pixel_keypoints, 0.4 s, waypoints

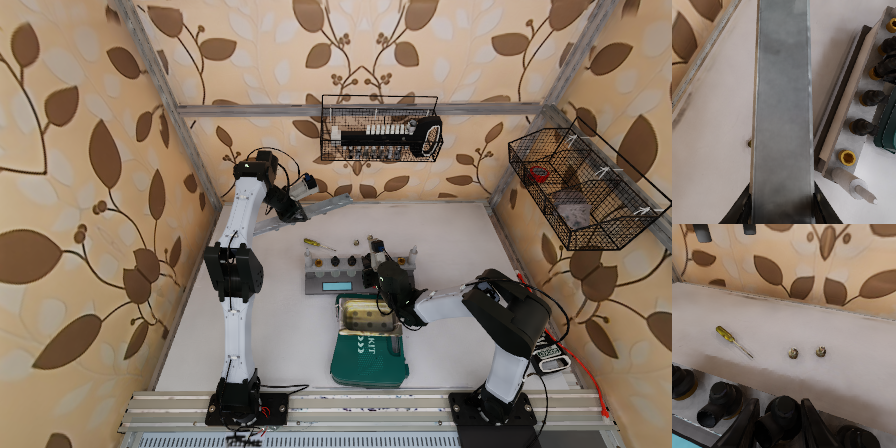R 102 107 915, -30 -49 82, 95 -25 20, 32. L -106 -29 908, 53 38 75, 42 66 -63, 38. Camera 879, -1 -67 -75

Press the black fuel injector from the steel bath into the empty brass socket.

R549597522530562526536560519 L440460500467489513465484487
